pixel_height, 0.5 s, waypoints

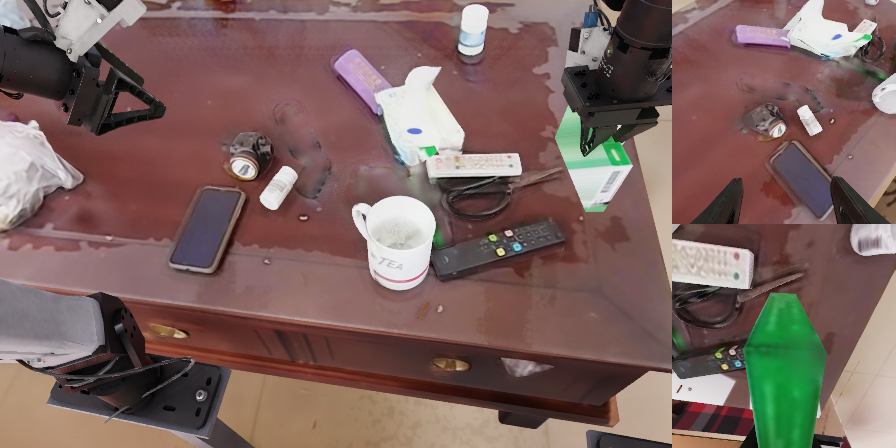R 261 413 385, 0 100 -2, 100 0 4, 13. L -254 336 435, 57 71 41, 59 -1 -81, 63. Camera 554, -7 81 58, 100 9 0

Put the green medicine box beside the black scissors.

R621176087501497500487 L144096219500500500501
